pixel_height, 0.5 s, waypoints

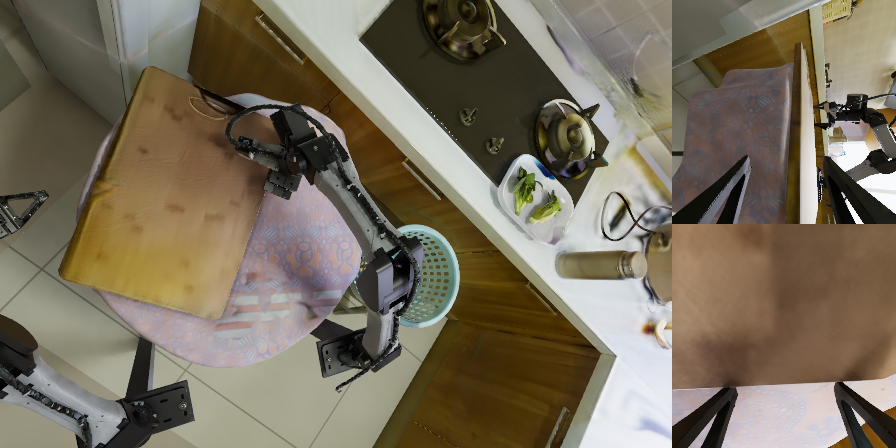R 242 942 178, -5 100 7, 31 -5 95, 93. L -213 943 91, 78 25 57, 33 -94 -4, 71. Camera 969, 38 92 5, 93 -38 0

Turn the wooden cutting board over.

R265167017500494507499 L038198025500500500499
